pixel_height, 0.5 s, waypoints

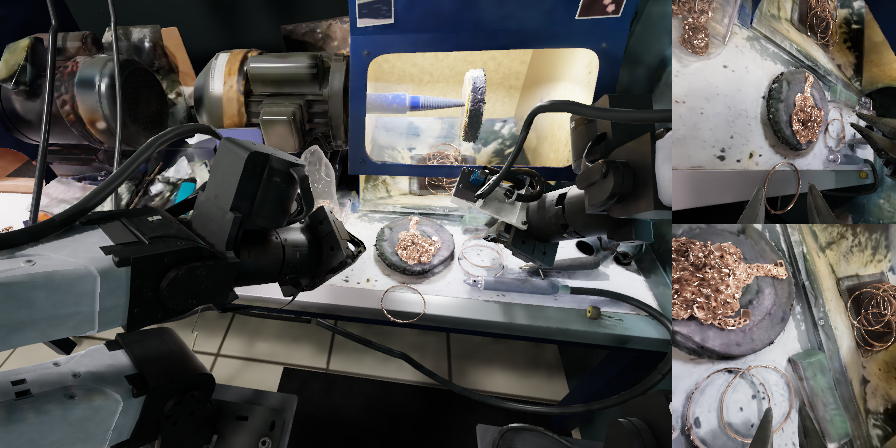R 193 383 354, -33 76 56, 43 -41 81, 14. L -13 345 297, 56 64 53, 75 -66 1, 26. Camera 430, -6 70 71, 100 9 0

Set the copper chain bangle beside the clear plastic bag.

R491239038497499503501 L350252085500500500499
